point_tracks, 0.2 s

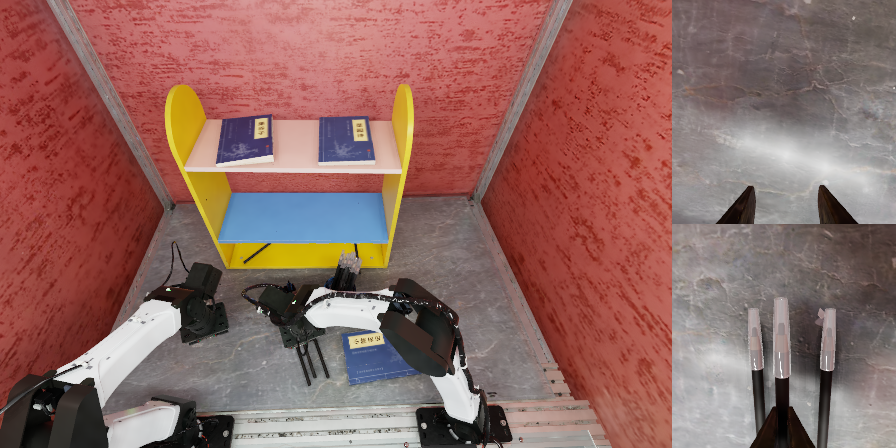R -91 291 837, -10 49 86, 93 -26 26, 7. L -312 267 806, -9 48 87, 93 -27 24, 41. Camera 855, 0 -66 -75
0: (301.8, 324.6, 0.733)
1: (296.4, 336.3, 0.833)
2: (306.2, 332.7, 0.841)
10: (199.3, 318.9, 0.701)
11: (225.2, 325.2, 0.813)
12: (200.3, 333.7, 0.798)

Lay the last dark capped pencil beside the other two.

0: (303.5, 328.7, 0.747)
1: (301.2, 340.2, 0.847)
2: (308.3, 337.5, 0.852)
10: (199.3, 319.0, 0.701)
11: (225.3, 325.2, 0.813)
12: (200.1, 333.9, 0.798)
